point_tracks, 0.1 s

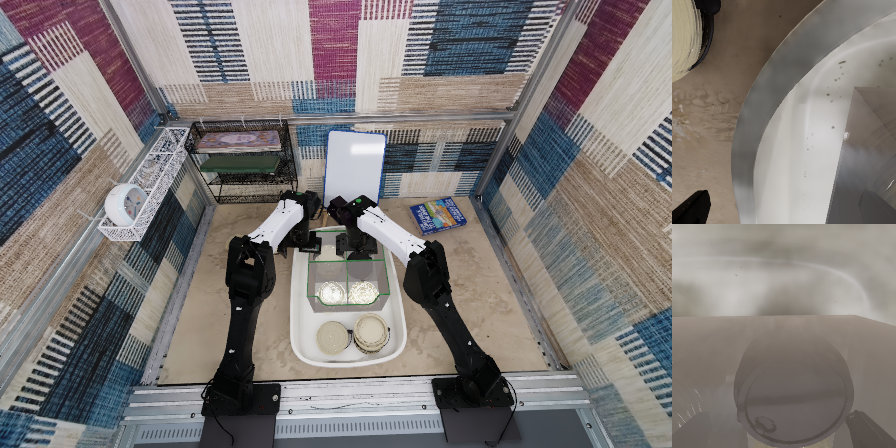R 69 102 967, 8 56 82, 100 -6 -5, 80. L -122 107 966, -9 68 72, 100 5 8, 92. Camera 891, -2 -64 -77
0: (355.5, 235.4, 0.868)
1: (341.5, 255.0, 0.970)
2: (371.1, 253.4, 0.964)
10: (299.9, 232.0, 0.879)
11: (316.5, 256.3, 0.971)
12: (283.1, 254.7, 0.962)

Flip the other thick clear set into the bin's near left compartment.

0: (355.7, 236.0, 0.872)
1: (341.5, 255.3, 0.973)
2: (371.1, 254.0, 0.968)
10: (299.8, 232.9, 0.879)
11: (316.2, 256.9, 0.972)
12: (282.8, 255.3, 0.962)
